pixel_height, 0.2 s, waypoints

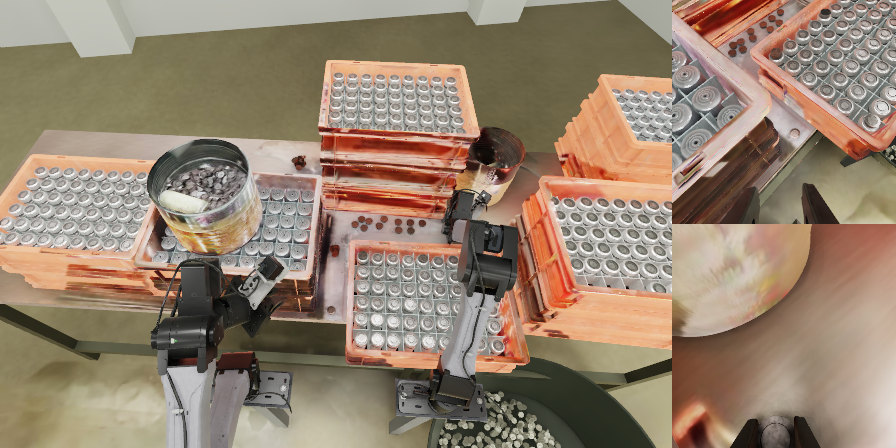R 417 955 646, 48 68 55, 71 7 -70, 22. L -113 694 288, 58 64 51, 66 1 -75, 26. Camera 969, 1 83 55, 100 -1 0

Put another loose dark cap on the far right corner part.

R472215064501501499489 L277296274500500500501
